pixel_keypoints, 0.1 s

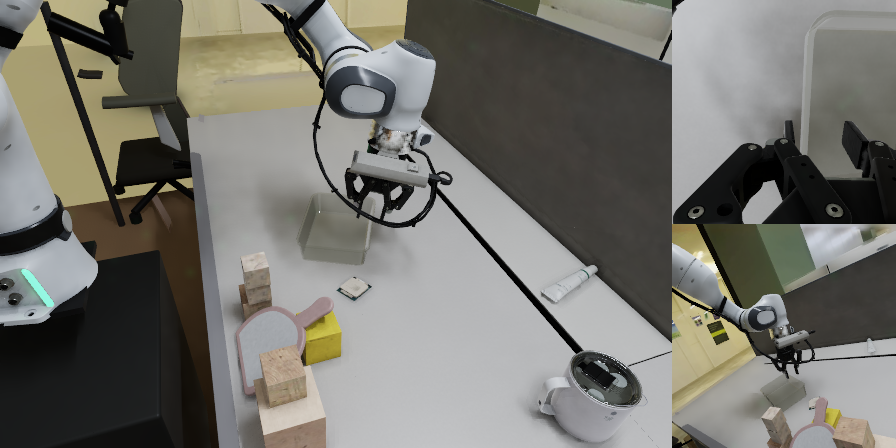R 72 -19 914, -16 78 60, -97 -23 4, 46. Camera 607, 1 -80 -60

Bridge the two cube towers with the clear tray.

R552416505553494507521481505
